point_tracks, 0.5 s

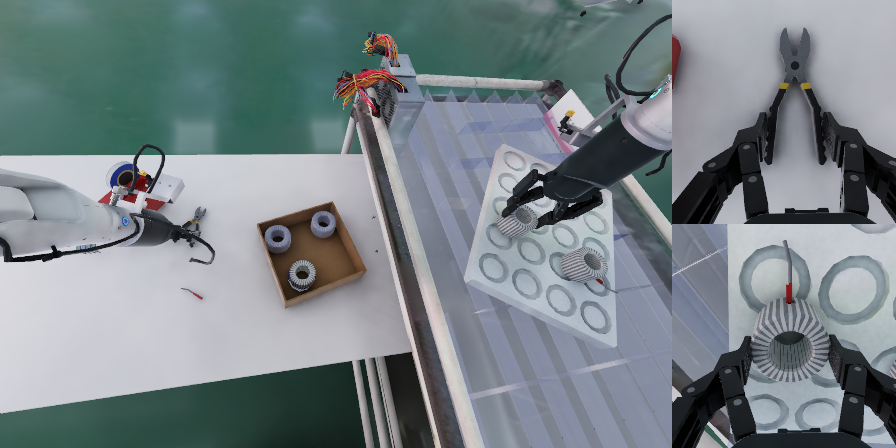R 373 -11 594, -14 47 87, 94 34 -3, 62. L -369 21 731, -4 8 100, 96 27 2, 46. Camera 717, 15 -47 -87
0: (570.6, 183.6, 0.490)
1: (501.4, 211.9, 0.595)
2: (540.2, 225.7, 0.593)
10: (161.0, 229.5, 0.611)
11: (200.4, 236.0, 0.732)
12: (174.4, 228.7, 0.730)

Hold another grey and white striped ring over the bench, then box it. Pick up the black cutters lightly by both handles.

0: (584.1, 158.0, 0.439)
1: (509.3, 196.4, 0.542)
2: (542.0, 205.7, 0.544)
10: (138.9, 218.3, 0.560)
11: (187.1, 226.8, 0.679)
12: (161.2, 219.9, 0.681)
